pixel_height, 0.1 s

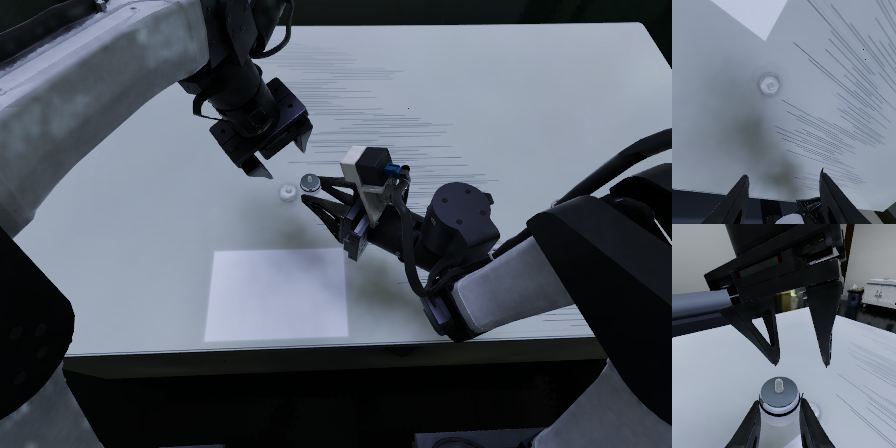R -15 427 273, -87 4 50, 50 3 86, 26. L -60 416 319, 24 96 13, 77 -27 58, 50. Camera 561, 2 88 47, 100 -3 0

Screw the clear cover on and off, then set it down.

R323184143502532500474 L282161139523548493499
